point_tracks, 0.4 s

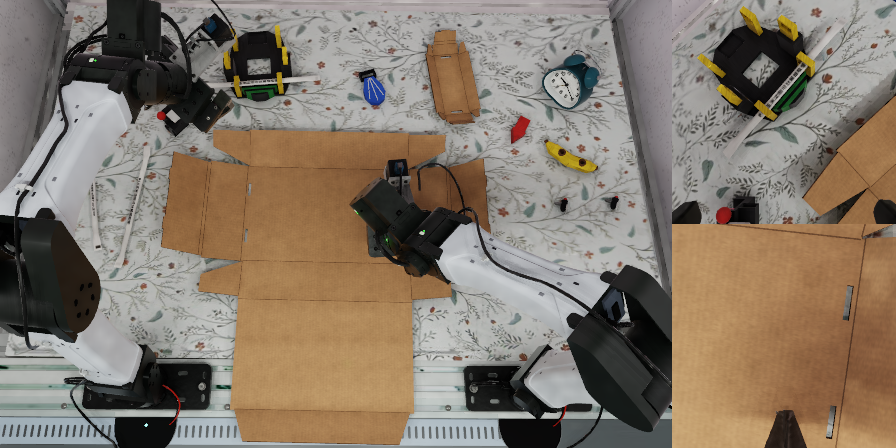R 94 5 867, -7 -12 99, 100 -7 6, 0. L -207 -222 815, 30 -23 93, 72 69 -6, 91. Camera 867, 1 -31 -95
0: (405.6, 237.6, 0.748)
1: (385.4, 227.6, 0.866)
2: (397.0, 226.7, 0.868)
10: (160.7, 83.4, 0.703)
11: (231.2, 109.2, 0.811)
12: (182.5, 62.2, 0.818)

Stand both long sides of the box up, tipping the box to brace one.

0: (405.6, 237.1, 0.748)
1: (387.1, 227.5, 0.867)
2: (398.8, 226.7, 0.867)
10: (190.5, 73.6, 0.718)
11: (257.6, 123.6, 0.806)
12: (232.9, 72.9, 0.839)
